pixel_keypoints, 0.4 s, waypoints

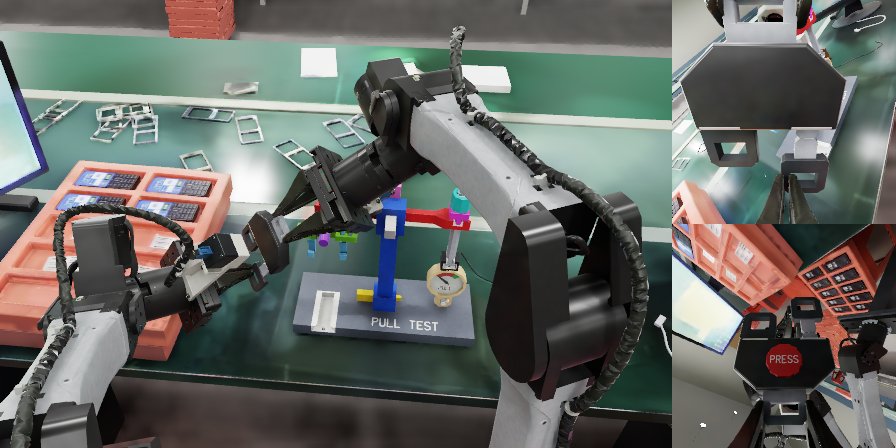R -58 0 696, -81 48 33, 41 87 -27, 30. L -121 62 759, 76 -17 62, 41 87 -27, 6. Camera 730, 0 -76 -64

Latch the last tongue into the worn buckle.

R535423500449489495455512506 L321603496412581497406560495
